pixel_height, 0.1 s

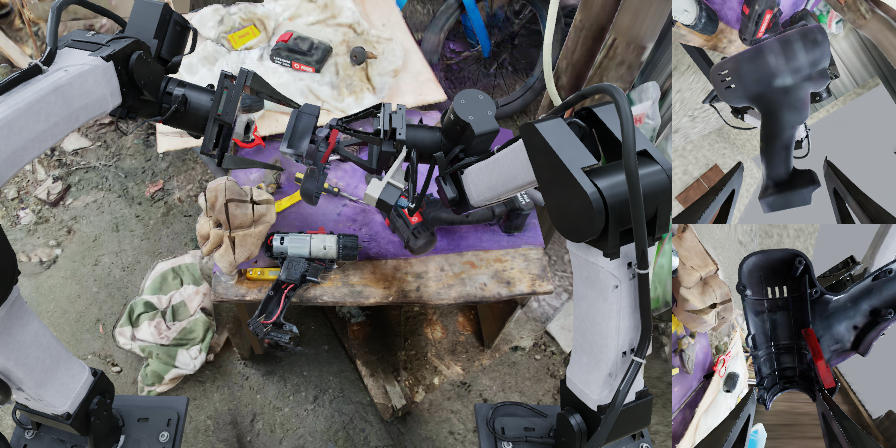R 5 518 506, -100 -8 5, 7 -98 -17, 54. L -66 436 427, 95 29 -11, 27 -59 76, 73. Camera 703, 0 83 56, 100 0 0

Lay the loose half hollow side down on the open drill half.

R340137185500500500489 L293145260494501498501
